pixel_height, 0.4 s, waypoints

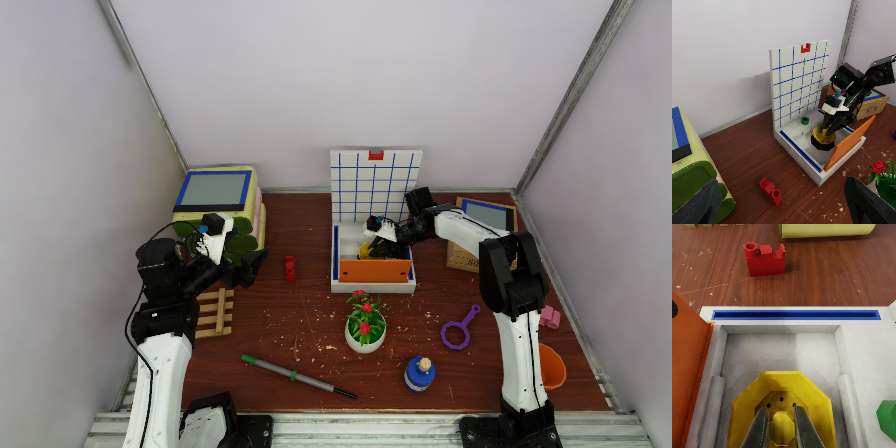R 93 804 556, -77 64 1, 1 0 100, 16. L -190 576 423, 59 21 78, 80 0 -60, 88. Camera 883, -1 78 63, 100 1 0

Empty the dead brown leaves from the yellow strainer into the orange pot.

R373254062498500500484 L248242307500500500501
